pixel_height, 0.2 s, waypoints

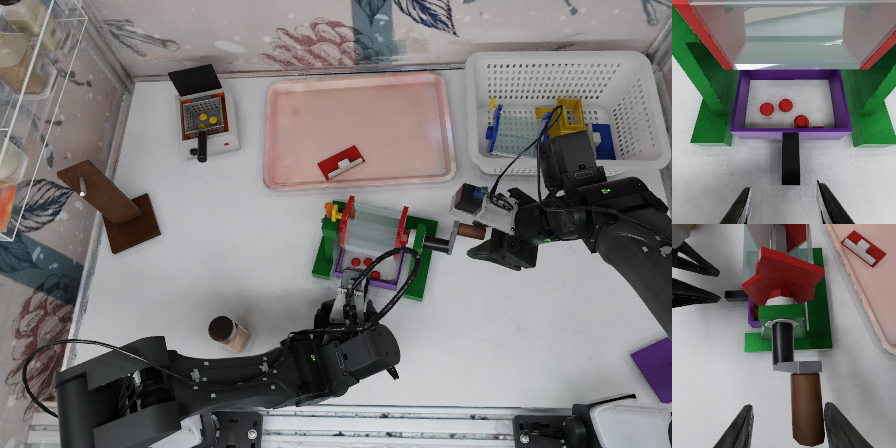R 160 738 292, -59 80 15, 27 2 96, 50. L -37 848 218, 17 66 73, 97 0 -23, 44. Camera 905, -8 91 40, 100 8 0

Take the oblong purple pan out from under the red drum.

R491236191502499500501 L359301036498502501501
